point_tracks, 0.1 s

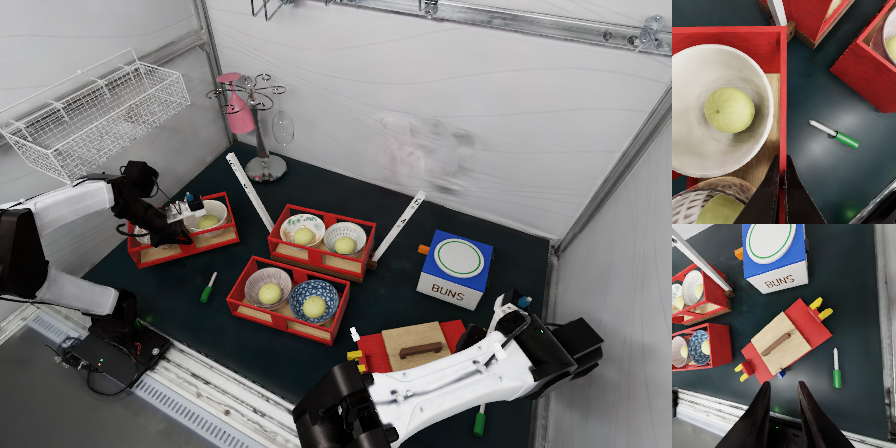R 236 222 648, -4 17 98, 86 51 -5, 31. L -381 41 940, 45 47 76, 37 67 -64, 5. Camera 817, 0 -68 -73
0: (503.0, 363.9, 0.530)
1: (456.9, 342.0, 0.649)
2: (482.3, 357.3, 0.647)
10: (148.3, 217.2, 0.849)
11: (188.0, 243.3, 0.932)
12: (186.9, 236.6, 0.948)

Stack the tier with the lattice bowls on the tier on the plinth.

0: (503.1, 384.6, 0.532)
1: (459.6, 356.2, 0.653)
2: (486.2, 370.6, 0.650)
10: (148.3, 217.3, 0.849)
11: (188.4, 242.6, 0.933)
12: (187.6, 237.1, 0.946)
